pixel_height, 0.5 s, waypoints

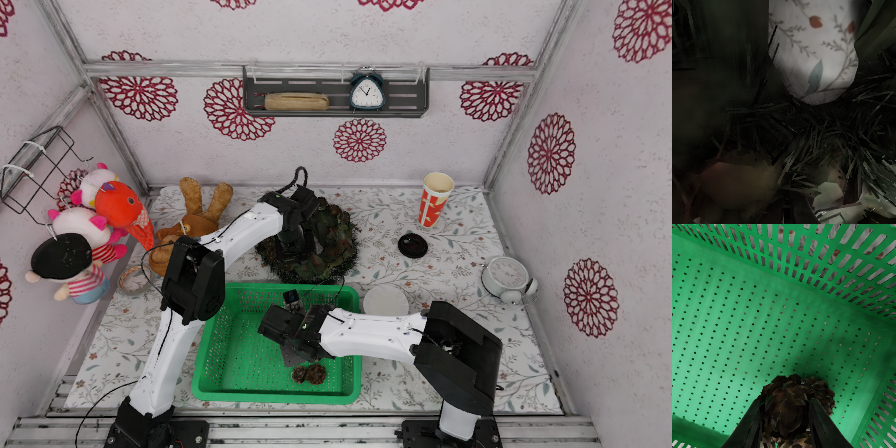R -68 812 323, -14 93 33, 94 1 35, 36. L -84 823 558, 15 99 7, 97 -16 15, 0. Camera 873, 1 76 65, 100 -1 0

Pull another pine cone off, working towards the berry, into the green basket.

R297352048504505503519 L302269020497500504500
